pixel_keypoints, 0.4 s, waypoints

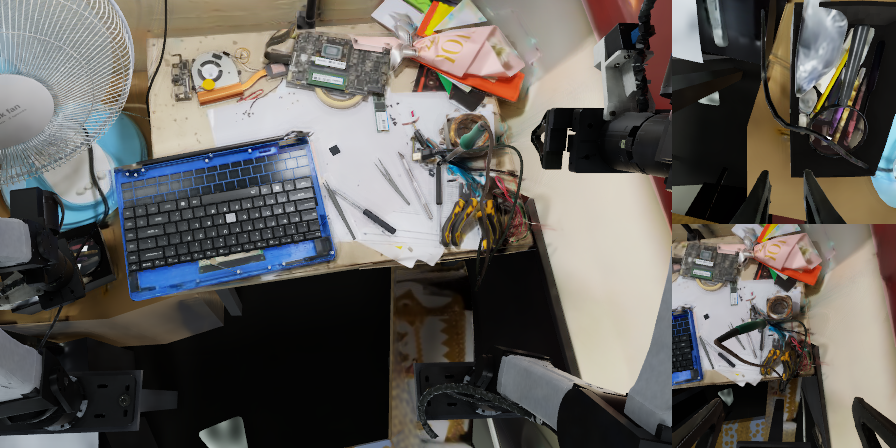R 281 -101 640, -11 -20 97, 99 -2 11, 93. L -459 103 941, -22 30 93, -41 -89 19, 26. Camera 875, 9 -30 -95

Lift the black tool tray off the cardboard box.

L218558521232559519240590523
